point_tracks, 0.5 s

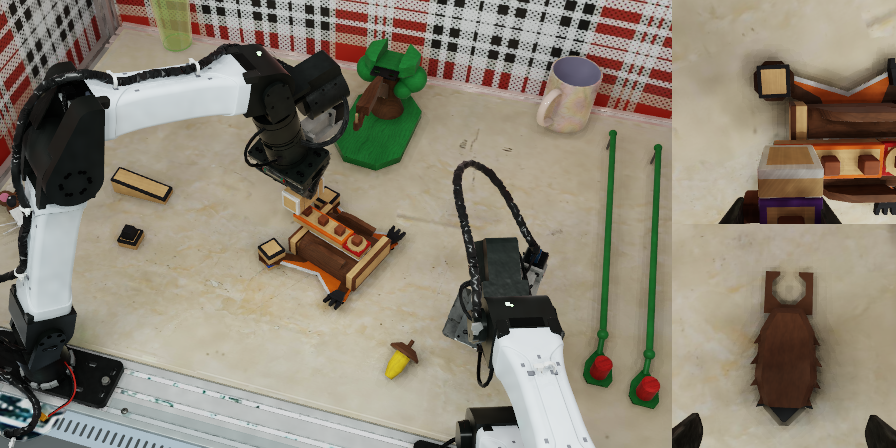R 226 150 1021, 24 19 95, 88 38 -29, 94. L -54 -57 1127, 14 48 87, 79 47 -39, 42. Camera 952, 0 -64 -77
0: (501.1, 330.3, 0.907)
1: (464.5, 317.4, 1.038)
2: (544.2, 352.9, 1.004)
10: (283.3, 139.1, 1.023)
11: (315.8, 195.1, 1.115)
12: (283.7, 176.3, 1.139)

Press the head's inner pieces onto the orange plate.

0: (501.2, 333.2, 0.907)
1: (464.4, 322.1, 1.038)
2: (543.9, 358.1, 1.004)
10: (286.8, 148.8, 1.035)
11: (308.2, 196.6, 1.135)
12: (297.8, 190.6, 1.143)
